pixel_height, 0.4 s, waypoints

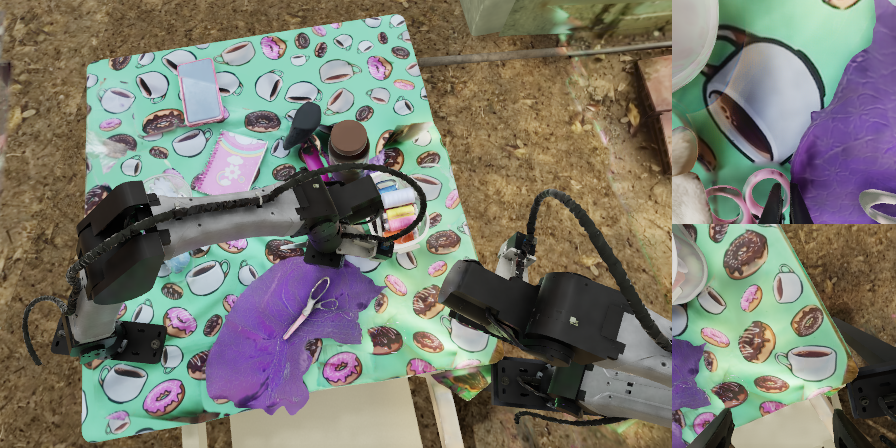R 214 671 97, -1 97 23, 92 10 -38, 67. L -10 795 218, 13 99 -4, -22 -1 -98, 7. Camera 810, -1 94 33, 100 1 0

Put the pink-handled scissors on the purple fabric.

R479308139500500500501 L336249042500500498493
